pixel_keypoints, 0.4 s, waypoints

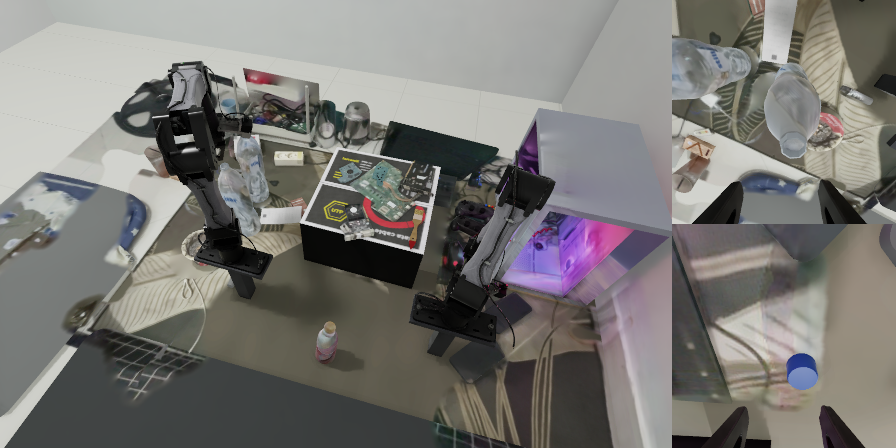R 381 219 1122, 0 62 79, -27 76 -59, 51. L -340 -217 1054, 4 55 84, 17 82 -54, 54. Camera 1083, 0 -62 -78

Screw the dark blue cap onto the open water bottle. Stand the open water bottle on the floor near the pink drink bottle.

R627591530617601530616635527 L377365542392425534388397538
